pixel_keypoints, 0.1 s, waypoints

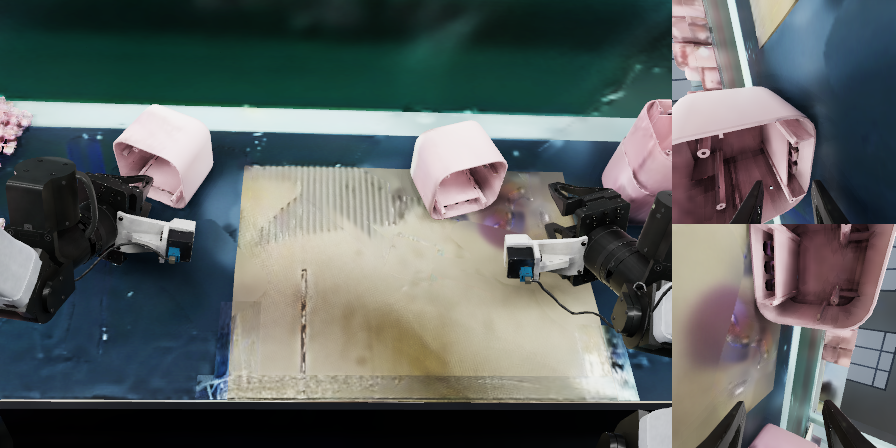R 278 -18 825, -30 -49 82, -9 -84 -54, 58. L -249 -38 843, 31 -41 86, -22 85 48, 36. Camera 733, 5 -53 -84

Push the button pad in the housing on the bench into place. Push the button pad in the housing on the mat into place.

R780553500716517501721435499 L261503514316470510319425517
